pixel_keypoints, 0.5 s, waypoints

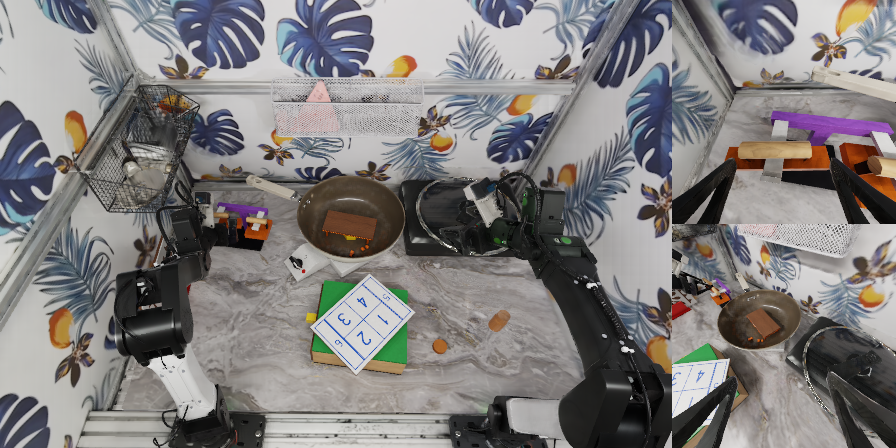R 279 -5 799, -56 -21 80, 77 -49 41, 93. L -334 -8 995, 2 -42 91, 100 0 -2, 93. Camera 902, 1 -62 -78

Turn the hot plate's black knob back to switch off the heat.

R672515500605516498638478501 L356544434403523427370506447
